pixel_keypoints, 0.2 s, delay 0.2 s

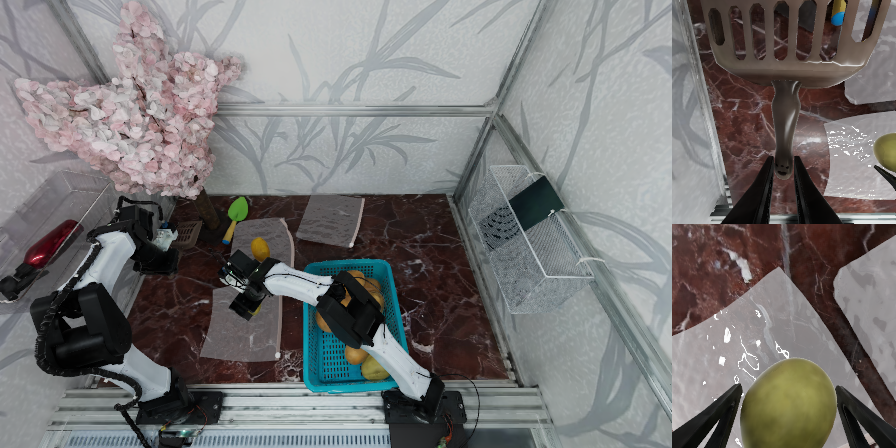R -263 230 921, -40 46 79, 42 -67 61, 93. L -481 134 879, -1 46 89, 100 2 0, 19. Camera 894, 1 -63 -78

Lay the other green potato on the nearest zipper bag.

R423565402403615407428562419 L314546500341569500331568500
